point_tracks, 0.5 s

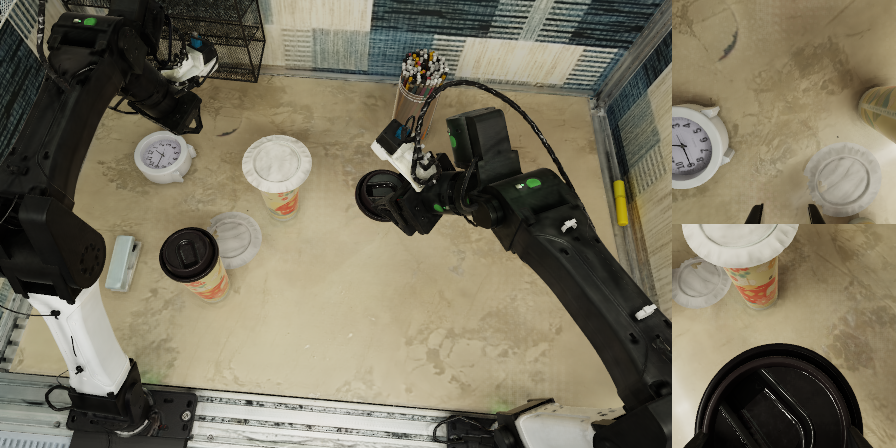R 86 -47 699, -57 -5 82, 61 -70 38, 65. L -243 -168 771, 19 19 96, 84 48 -26, 22. Camera 834, 1 -43 -90
0: (454.5, 193.2, 0.601)
1: (376.7, 212.5, 0.683)
2: (408.5, 174.9, 0.715)
10: (149.5, 89.9, 0.656)
11: (200.4, 129.2, 0.766)
12: (181.4, 118.6, 0.777)

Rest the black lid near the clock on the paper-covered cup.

0: (412.0, 171.1, 0.587)
1: (342.0, 186.3, 0.675)
2: (372.4, 157.1, 0.700)
10: (137.4, 88.1, 0.640)
11: (190.2, 124.8, 0.752)
12: (169.8, 114.4, 0.761)
